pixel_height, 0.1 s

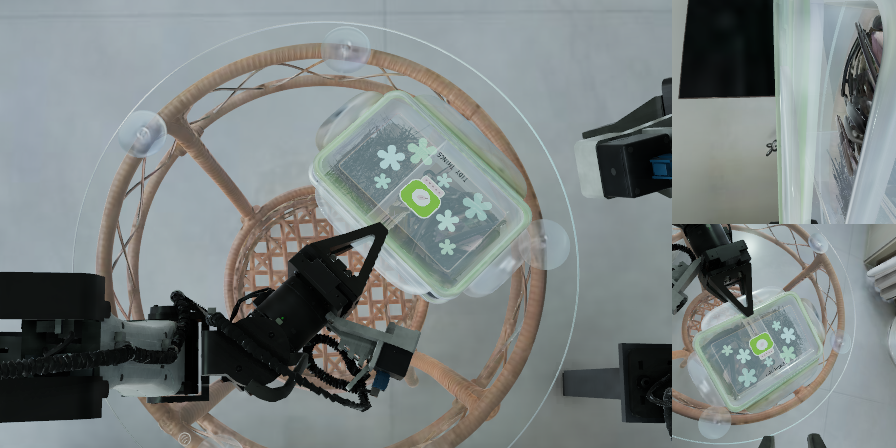R 180 523 159, -65 75 12, -21 -33 92, 16. L 33 771 142, 71 13 69, -7 99 -12, 11. Camera 854, -1 98 20, 100 1 0

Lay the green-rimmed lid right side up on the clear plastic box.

R605147332500500500499 L370244075500499504489
